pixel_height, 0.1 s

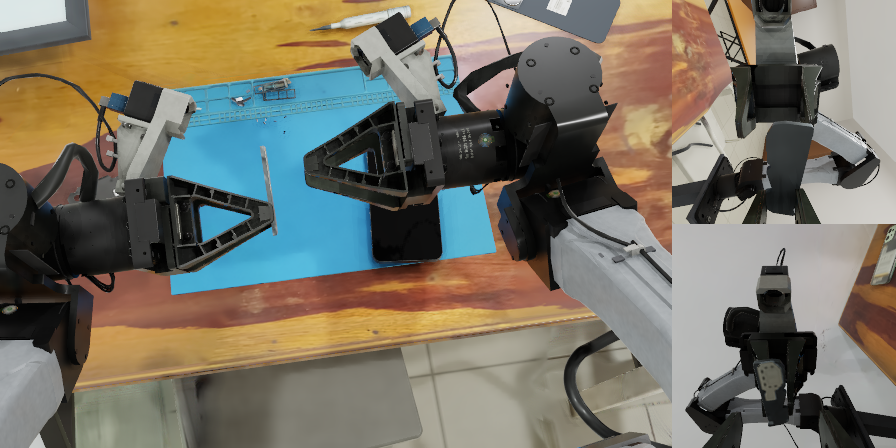R -23 573 259, -99 1 -13, -2 97 23, 49. L -70 575 221, 99 0 14, 3 -97 -24, 19. Camera 838, -2 94 35, 100 2 0

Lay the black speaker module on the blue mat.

R313164272510500502499 L259217259499500500489
